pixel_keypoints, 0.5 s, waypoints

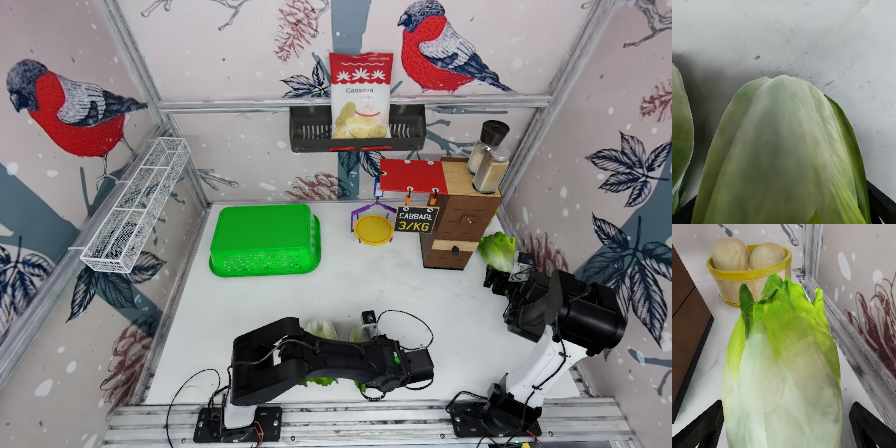R 529 148 976, 16 -44 88, 98 18 -9, 92. L 87 336 819, -7 13 99, 99 -12 8, 91. Camera 884, -1 -66 -75

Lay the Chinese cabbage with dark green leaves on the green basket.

R681607500659568497676573503 L542712500543688497522692503
